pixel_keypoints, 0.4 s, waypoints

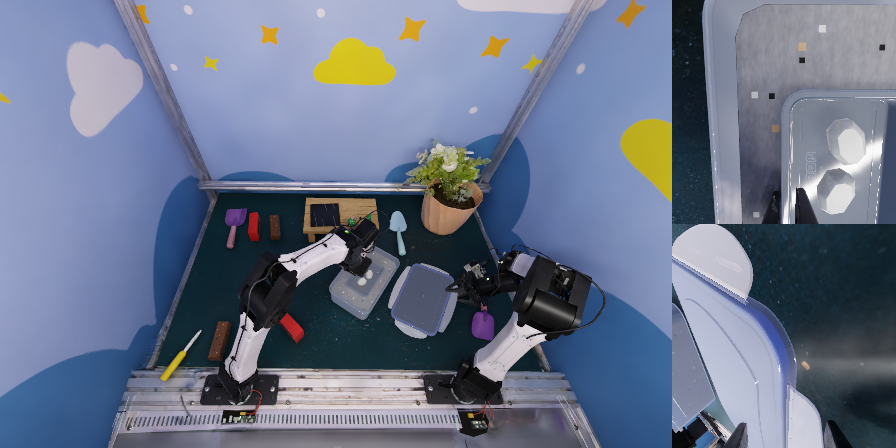R 387 230 909, -67 36 65, 64 72 27, 39. L 65 148 920, 15 41 90, 82 45 -35, 5. Camera 880, 2 -63 -78

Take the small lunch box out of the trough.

R665595479620596479632617483 L518528424524549435519546431
